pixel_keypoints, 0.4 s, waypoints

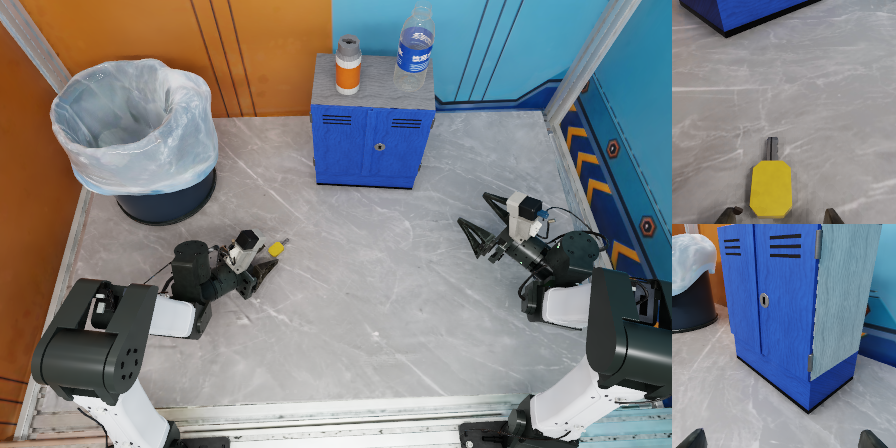R 266 -25 817, -70 -63 33, 71 -62 34, 75. L -147 68 910, 65 -36 67, 69 64 -33, 43. Camera 860, 0 -47 -88

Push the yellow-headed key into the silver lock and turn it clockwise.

R692541500623504499655457501 L392577519448556519426525520
